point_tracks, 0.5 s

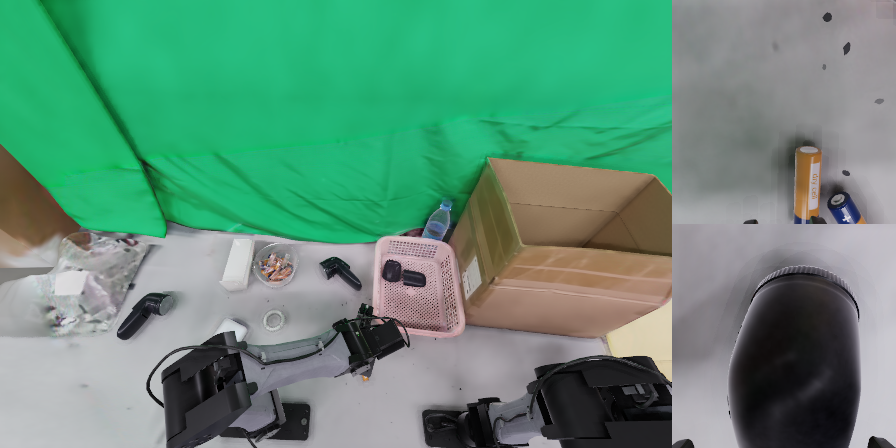R 569 408 642, 9 46 88, 77 53 -36, 81. L 39 323 734, 3 39 92, 94 30 -15, 25. Camera 817, 1 -63 -78
0: (642.2, 417.6, 0.536)
1: (572.4, 393.7, 0.660)
2: (622.4, 428.8, 0.625)
10: (353.0, 354.8, 0.623)
11: (360.3, 357.0, 0.730)
12: (343.3, 350.5, 0.737)

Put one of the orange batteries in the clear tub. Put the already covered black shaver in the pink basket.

0: (632.6, 414.1, 0.561)
1: (568.7, 391.9, 0.685)
2: (617.3, 425.1, 0.647)
10: (355.7, 353.3, 0.653)
11: (364.5, 356.3, 0.759)
12: (348.4, 349.9, 0.767)
